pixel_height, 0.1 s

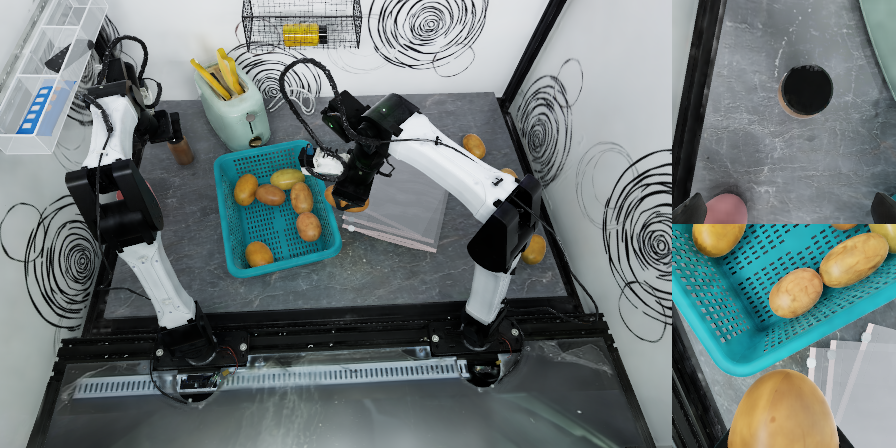R 23 681 453, -27 96 2, 26 6 96, 50. L -431 733 655, -11 91 41, 97 0 26, 91. Camera 901, 1 87 49, 100 -1 0

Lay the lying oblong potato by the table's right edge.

R368194223499518497467 L158139168500500500500
